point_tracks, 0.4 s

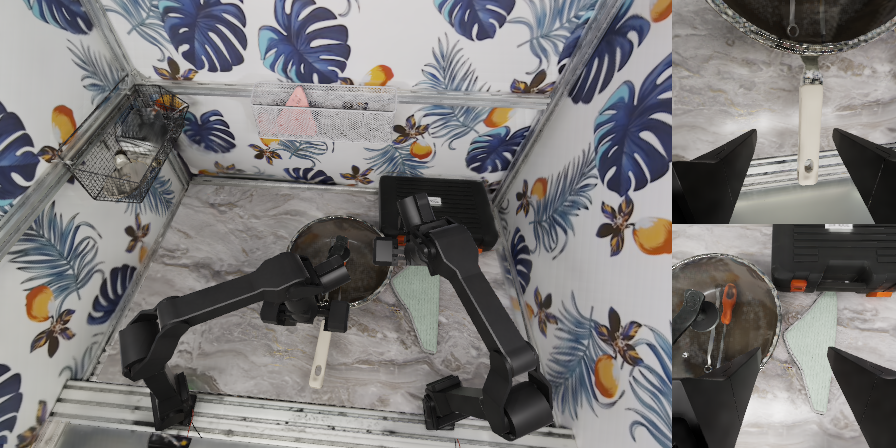R 174 74 768, 2 15 99, 100 4 -3, 60. L -59 232 749, 9 60 80, 98 7 -16, 70. Camera 886, 0 -62 -79
0: (421.9, 251.8, 0.649)
1: (392.7, 254.4, 0.769)
2: (426.7, 255.8, 0.767)
10: (301.3, 303.4, 0.653)
11: (329.4, 326.8, 0.741)
12: (291.5, 322.1, 0.756)

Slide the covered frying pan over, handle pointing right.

0: (436.7, 255.0, 0.640)
1: (403.3, 257.6, 0.758)
2: (437.6, 257.3, 0.759)
10: (314.2, 307.5, 0.660)
11: (340.6, 332.0, 0.746)
12: (302.6, 327.4, 0.760)
